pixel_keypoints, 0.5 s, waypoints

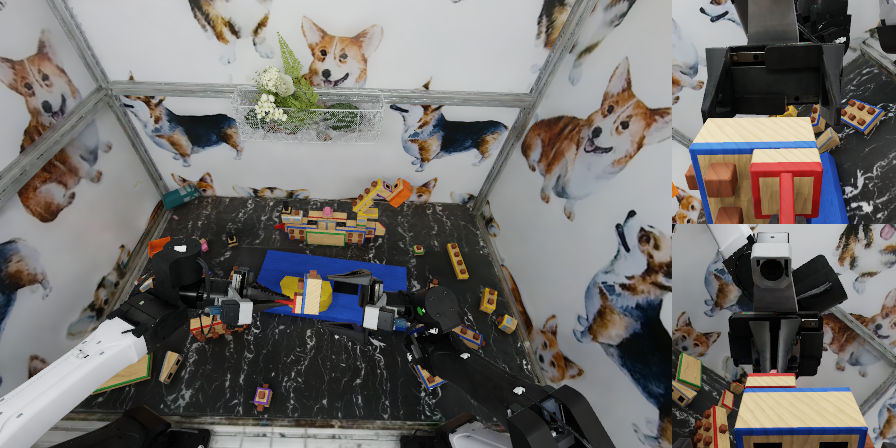R -11 143 549, -99 -10 -14, 9 -99 4, 82. L -100 142 557, 98 13 12, -12 99 -4, 5. Camera 803, 2 -65 -76

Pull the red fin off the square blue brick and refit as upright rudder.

R542614496476646502482567499 L381604501446622501448606501
